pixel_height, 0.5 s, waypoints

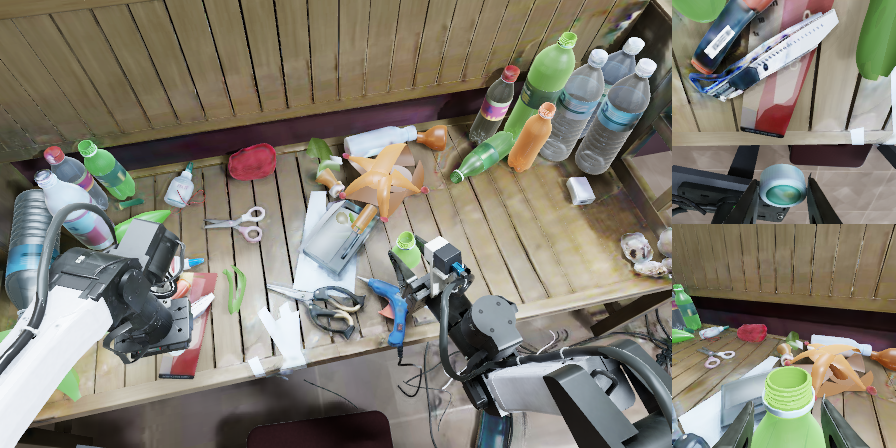R 115 661 326, -52 0 86, 86 -1 52, 45. L -251 691 180, 3 100 -3, 98 -3 20, 32. Camera 797, 0 87 49, 100 0 0

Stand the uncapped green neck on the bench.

R492241126487537498497 L174354044502515503497
